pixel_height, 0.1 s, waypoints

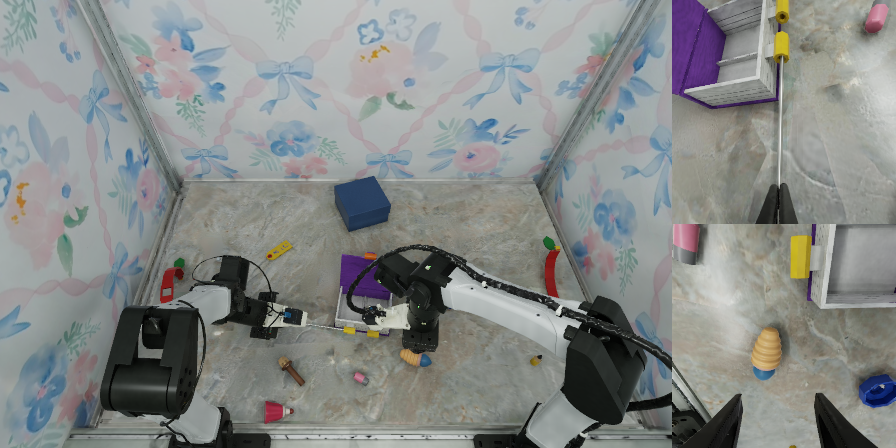R 168 786 319, 5 100 -1, 18 0 98, 52. L -98 841 378, 73 68 11, -15 31 -94, 3. Camera 881, 0 78 62, 100 0 0

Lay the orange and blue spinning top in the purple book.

R418345076499513497501 L294322039500500499497
